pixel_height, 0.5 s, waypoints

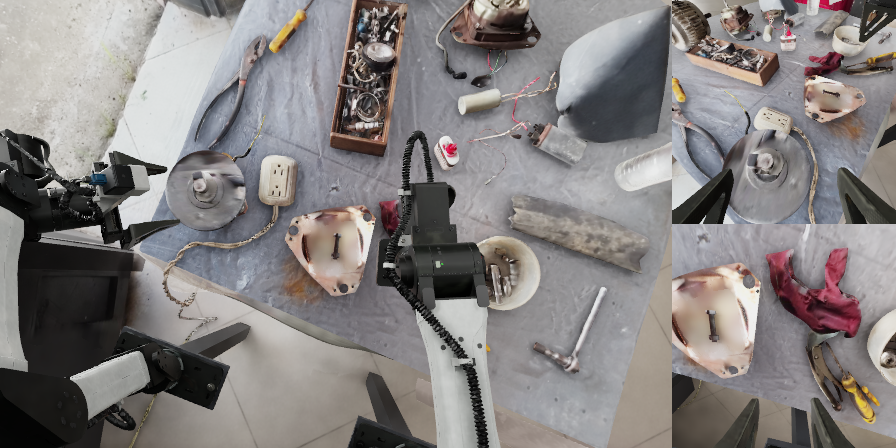R 109 714 32, -3 100 8, 100 3 -6, 39. L -249 655 127, 82 52 23, 27 -1 -96, 78. Camera 870, 0 99 13, 100 0 0

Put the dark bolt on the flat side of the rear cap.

done
